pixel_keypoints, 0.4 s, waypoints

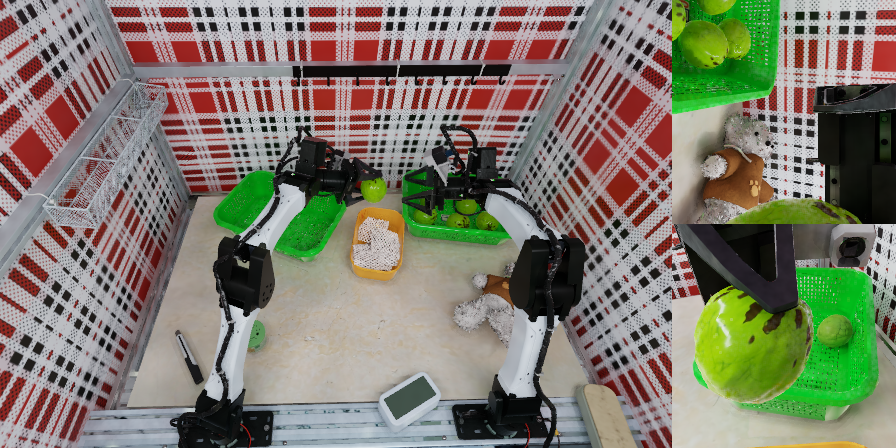R 188 -93 889, -96 -3 28, 22 -67 71, 92. L 93 -105 904, 93 3 36, 29 -64 -71, 67. Camera 883, 0 -65 -76

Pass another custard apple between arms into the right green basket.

R615445493563465492569422496 L494439504539435518533454485
